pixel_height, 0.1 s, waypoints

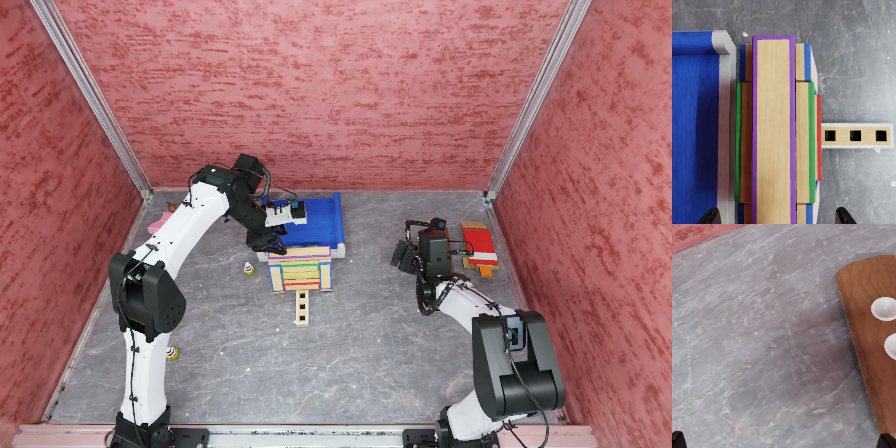R 211 788 550, 0 62 79, 95 25 -20, 92. L -128 713 532, 50 86 2, 6 -1 -100, 56. Camera 893, 0 77 64, 100 0 0

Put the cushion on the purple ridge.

R434250084493491487501 L282238190501501497501
